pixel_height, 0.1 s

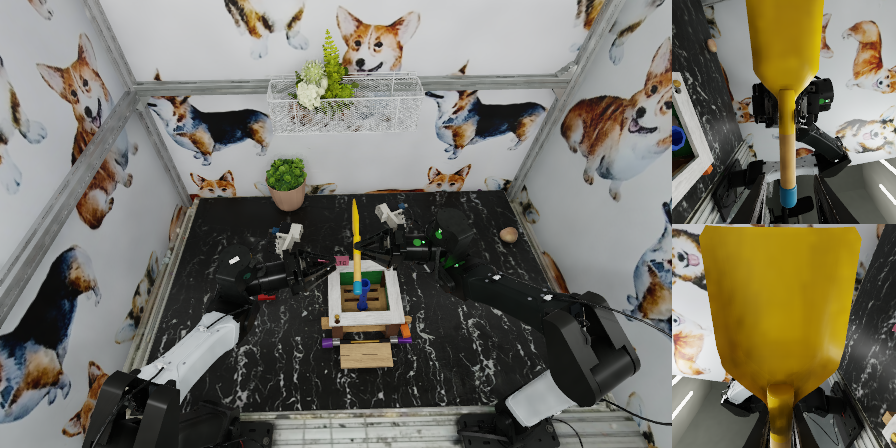R 42 592 433, -100 -2 1, -1 98 18, 15. L -21 597 394, 97 -3 23, 2 -98 -20, 35. Camera 891, -1 76 64, 100 1 0

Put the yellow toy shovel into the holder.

R360247301501500501485 L330265294500500500499
